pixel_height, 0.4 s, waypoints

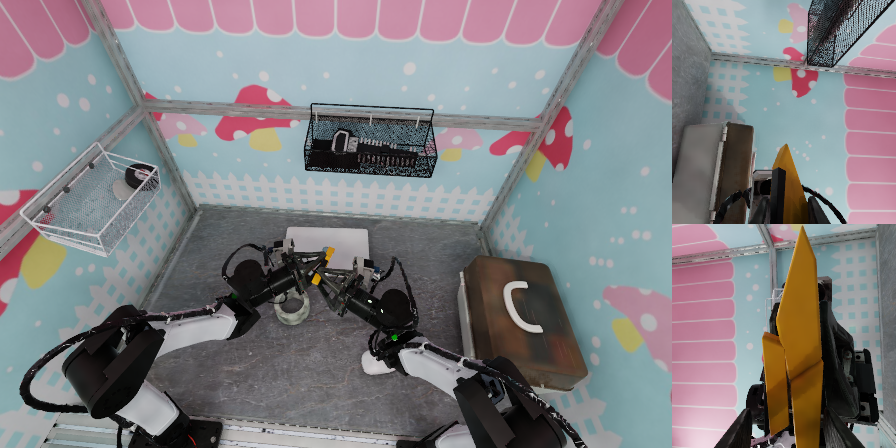R -27 604 377, -84 -14 53, -16 99 0, 46. L -27 613 437, 85 -8 51, -13 -99 6, 23. Camera 874, 1 74 67, 100 -1 0

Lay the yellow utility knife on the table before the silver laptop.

R321275273501501500455 L322258262500500500477
